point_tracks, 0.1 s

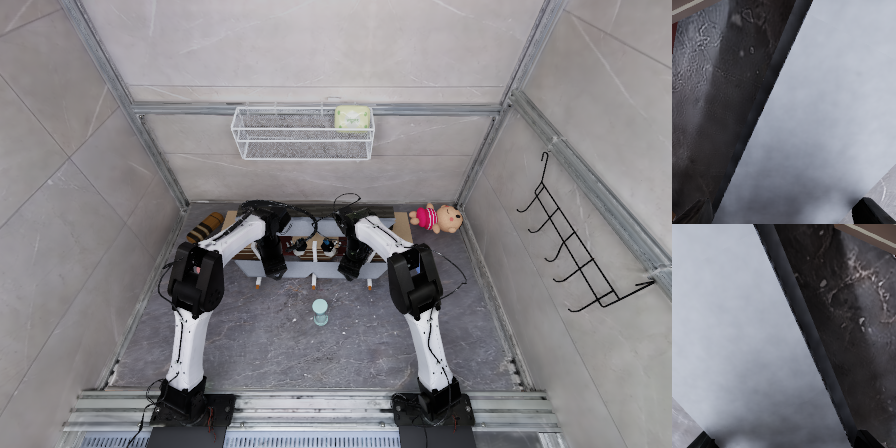R 61 151 977, 0 65 76, 42 -69 59, 72. L -206 146 980, -1 66 76, 38 70 -60, 72. Camera 888, 0 -65 -76
0: (356.2, 247.9, 0.886)
1: (348.8, 280.0, 0.950)
2: (359.5, 258.6, 1.004)
10: (269.0, 246.1, 0.890)
11: (278.4, 278.6, 0.953)
12: (271.4, 256.9, 1.008)

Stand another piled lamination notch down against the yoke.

0: (356.2, 246.4, 0.873)
1: (348.8, 278.0, 0.941)
2: (359.3, 256.8, 0.992)
10: (268.2, 244.9, 0.877)
11: (277.9, 276.7, 0.944)
12: (270.9, 255.3, 0.996)
